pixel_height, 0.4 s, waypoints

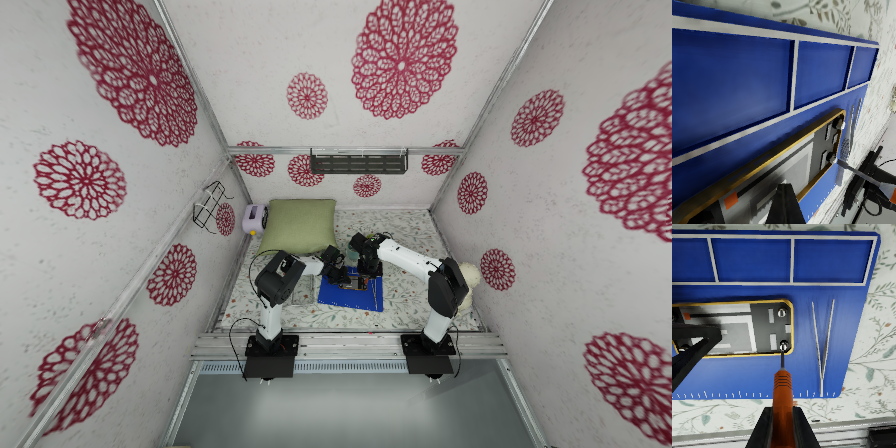R 145 778 369, 0 100 -4, 99 -1 -13, 14. L 71 870 389, 71 70 -9, 70 -71 -7, 0. Camera 887, 1 75 66, 100 -1 0

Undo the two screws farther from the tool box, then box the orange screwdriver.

R367278101499500499486 L349283012499500503500
